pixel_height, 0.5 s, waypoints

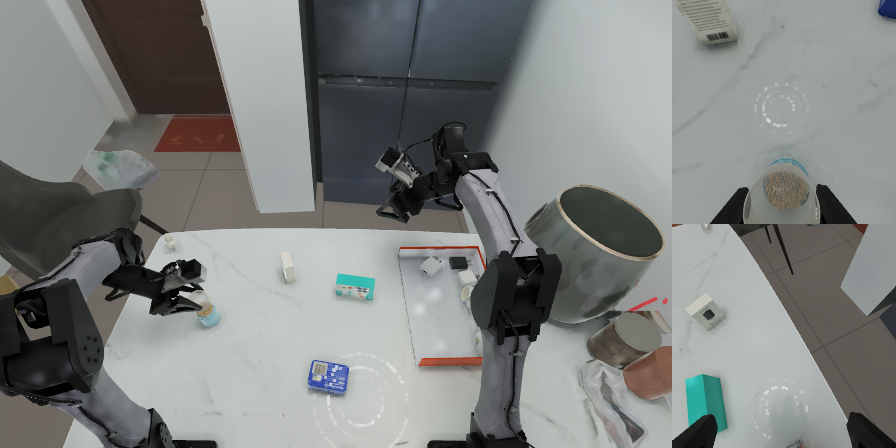R 120 609 586, -66 68 33, 46 2 89, 84. L -329 738 393, 64 76 10, 16 0 -99, 43. Camera 846, -1 77 64, 100 1 0

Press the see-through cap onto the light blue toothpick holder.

R388200237500500500501 L200311056495501510489
